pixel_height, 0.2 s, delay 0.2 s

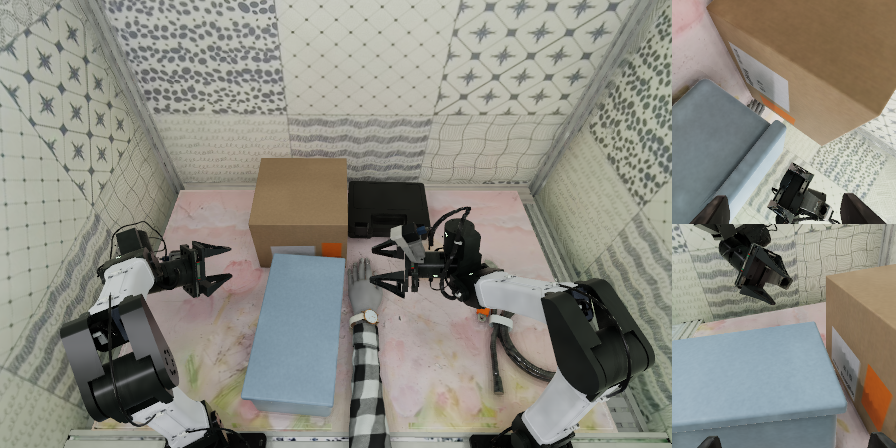R 89 685 446, -98 15 10, 12 10 99, 80. L -247 706 464, 74 42 52, 3 -80 61, 61. Camera 875, 0 77 63, 100 0 0

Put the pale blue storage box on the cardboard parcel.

R376313134508497489499 L230313102508500502499
